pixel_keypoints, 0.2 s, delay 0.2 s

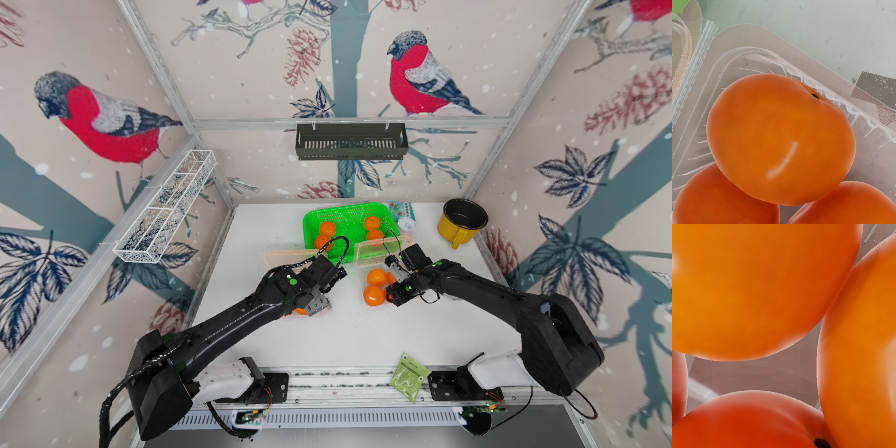R 211 244 780, -27 50 83, 84 -30 45, 69. L -72 208 698, 1 25 97, 50 84 -22, 74. Camera 804, -1 -64 -77

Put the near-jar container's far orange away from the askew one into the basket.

R584577432554601445572585440 L472601500483617501471581498
